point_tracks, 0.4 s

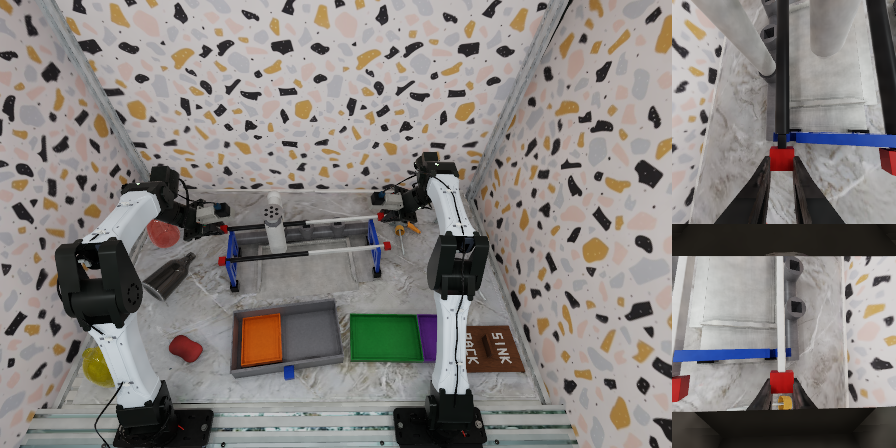R 142 -23 975, -60 37 70, -11 -91 39, 22. L -326 13 927, 53 28 80, 11 91 -39, 22. Camera 873, 1 -64 -77
0: (415.7, 198.9, 0.890)
1: (385.4, 222.8, 0.967)
2: (383.1, 210.0, 0.983)
10: (181.2, 215.6, 0.831)
11: (219.6, 235.5, 0.919)
12: (220.1, 221.9, 0.935)

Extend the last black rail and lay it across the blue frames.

0: (415.1, 197.6, 0.891)
1: (384.5, 218.1, 0.973)
2: (383.4, 211.9, 0.980)
10: (182.0, 215.4, 0.830)
11: (220.2, 231.7, 0.924)
12: (220.3, 225.0, 0.932)
